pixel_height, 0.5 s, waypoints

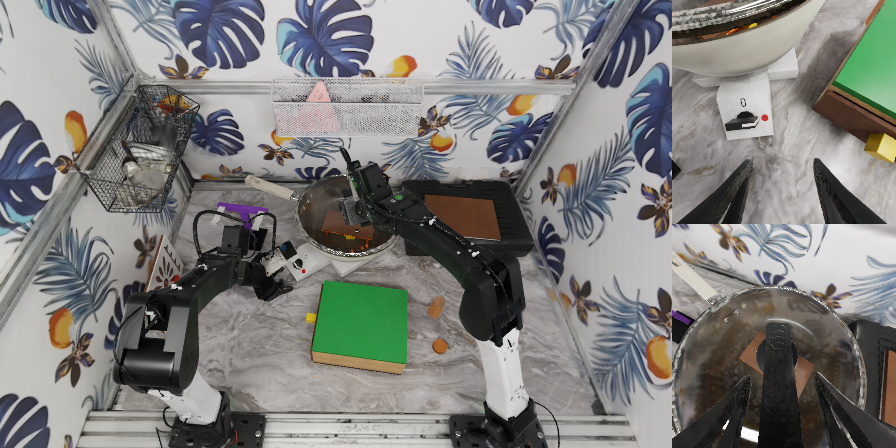R 61 703 626, -21 69 69, 94 -6 35, 65. L -130 819 468, 59 74 31, 47 0 -88, 60. Camera 902, 1 78 62, 100 -1 0

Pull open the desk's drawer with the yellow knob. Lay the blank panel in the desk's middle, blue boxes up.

R359206213494502504501 L288294107492527528500
